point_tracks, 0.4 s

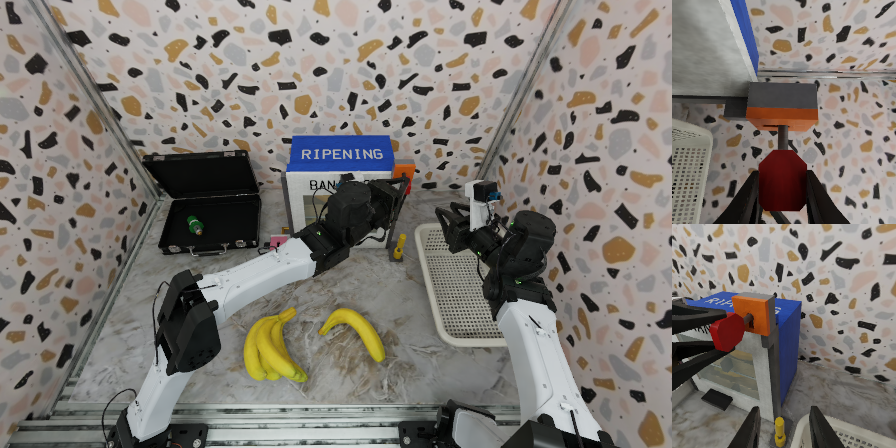R 241 -29 659, -39 -60 70, 92 -29 27, 37. L 147 -80 670, 70 -54 48, -1 -67 -74, 33. Camera 795, 1 -64 -77
0: (489.0, 246.8, 0.575)
1: (436.8, 214.0, 0.651)
2: (458.4, 206.8, 0.666)
10: (367.6, 216.2, 0.613)
11: (405.1, 178.0, 0.650)
12: (401.2, 196.5, 0.690)

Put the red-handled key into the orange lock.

0: (488.9, 246.8, 0.575)
1: (437.0, 214.0, 0.651)
2: (458.2, 206.9, 0.666)
10: (366.8, 212.7, 0.619)
11: (403.1, 181.5, 0.669)
12: (401.6, 188.5, 0.684)
